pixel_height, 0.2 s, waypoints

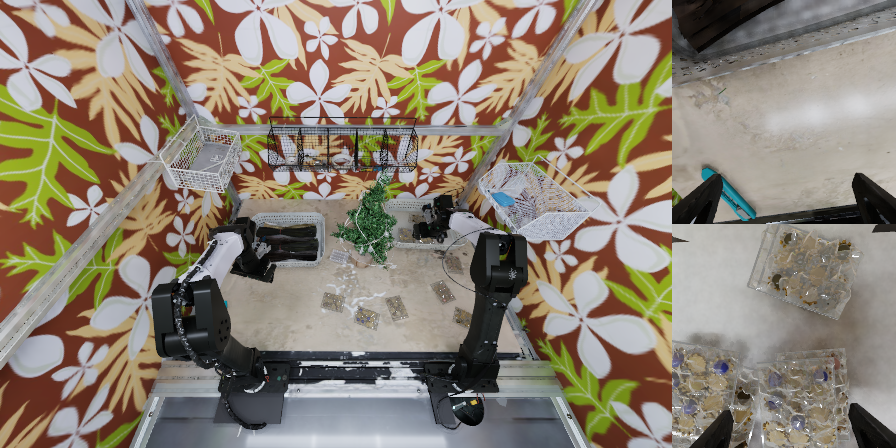R 389 765 561, -4 93 37, 100 1 9, 85. L -272 702 331, -1 100 -1, 97 0 -25, 90. Camera 800, 0 78 63, 100 0 0

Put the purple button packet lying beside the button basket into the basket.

R431232099491496497501 L258277098500500500501
